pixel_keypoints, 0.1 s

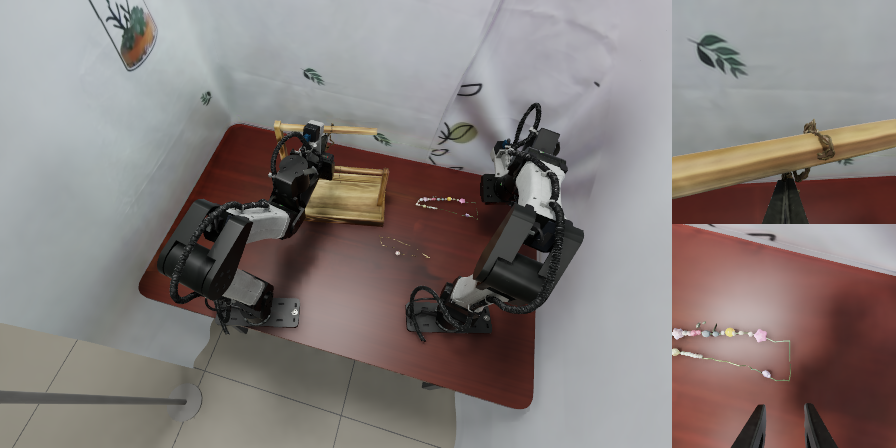R 388 -72 885, 1 11 99, 100 3 -1, 26. L -29 -204 856, 33 -82 47, 94 29 -16, 1. Camera 862, -1 -46 -89

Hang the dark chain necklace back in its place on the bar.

R676442500642457500663458500 L464433497485379498480377497
